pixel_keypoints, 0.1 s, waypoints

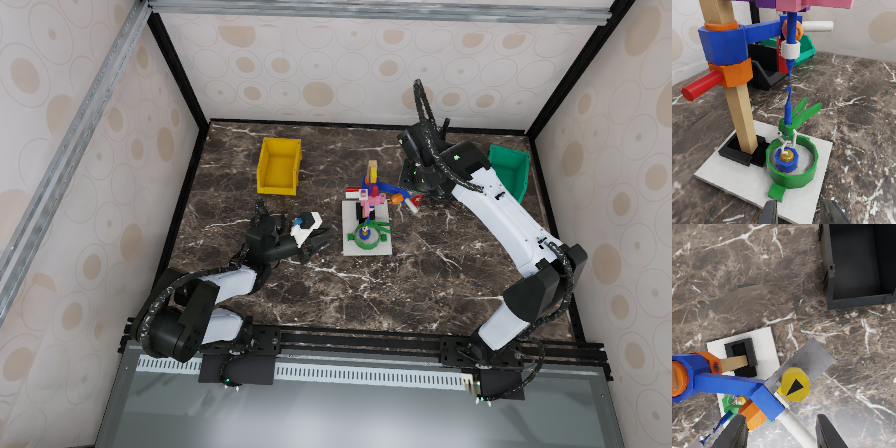R 191 -102 867, 2 -4 100, 97 24 -1, 39. L -21 26 930, 89 -25 38, 41 81 -43, 26. Camera 978, 0 -47 -89

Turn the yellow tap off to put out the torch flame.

R594430498570430500597440497 L448534500495528498487502502
